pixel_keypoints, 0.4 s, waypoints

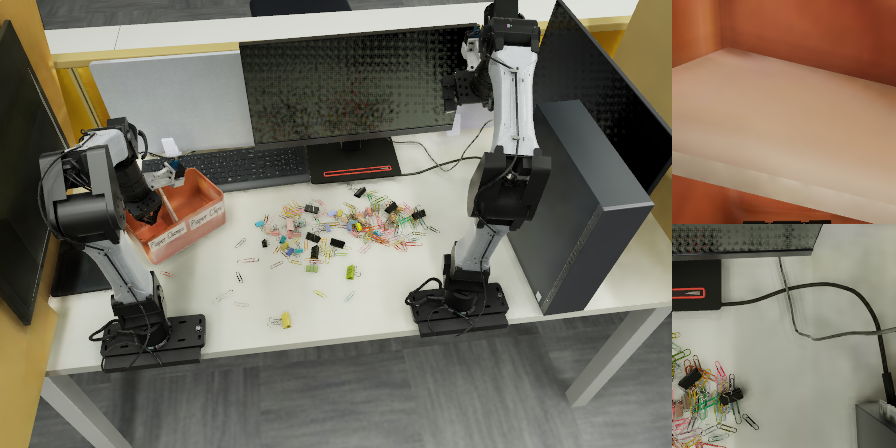R 269 -236 1068, -4 21 98, 99 -9 6, 95. L -419 -17 1190, -2 55 84, 69 61 -38, 31. Camera 977, 0 -64 -76

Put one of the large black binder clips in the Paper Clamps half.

L303456526323510528313493524
